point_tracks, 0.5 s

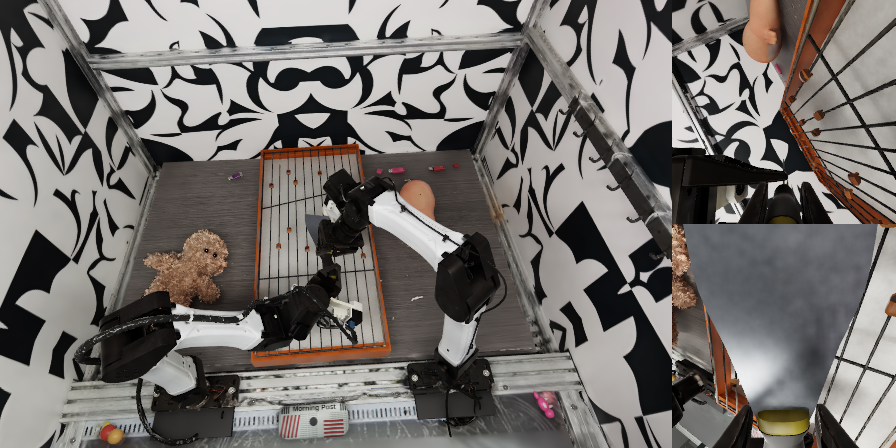R -22 68 926, -43 55 72, 88 9 47, 39. L -5 115 911, 41 -53 75, -46 59 67, 20. Camera 980, -1 -56 -83
0: (349.3, 225.0, 0.840)
1: (316.2, 250.7, 0.912)
2: (337.5, 252.0, 0.940)
10: (311.2, 305.1, 0.821)
11: (330.1, 275.3, 0.924)
12: (337.6, 267.0, 0.897)

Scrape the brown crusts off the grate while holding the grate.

0: (349.4, 224.9, 0.840)
1: (311.8, 250.4, 0.907)
2: (341.7, 252.2, 0.945)
10: (311.7, 304.6, 0.819)
11: (332.4, 272.7, 0.915)
12: (336.2, 268.6, 0.902)
